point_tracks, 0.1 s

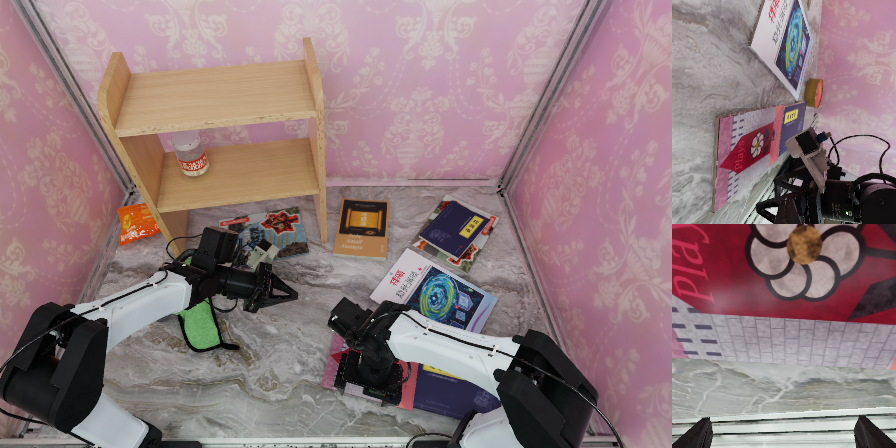R 55 343 786, -14 77 62, 96 25 -10, 76. L -92 149 825, 90 26 34, 43 -58 -69, 0. Camera 877, 0 -63 -78
0: (375.3, 362.1, 0.711)
1: (340.3, 388.4, 0.790)
2: (386.7, 402.3, 0.781)
10: (235.7, 283.0, 0.784)
11: (293.9, 292.9, 0.818)
12: (290.5, 297.2, 0.832)

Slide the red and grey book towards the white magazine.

0: (370.2, 363.7, 0.714)
1: (338.5, 390.3, 0.795)
2: (384.6, 403.7, 0.782)
10: (232.3, 280.6, 0.774)
11: (291.2, 289.1, 0.813)
12: (287.6, 293.2, 0.827)
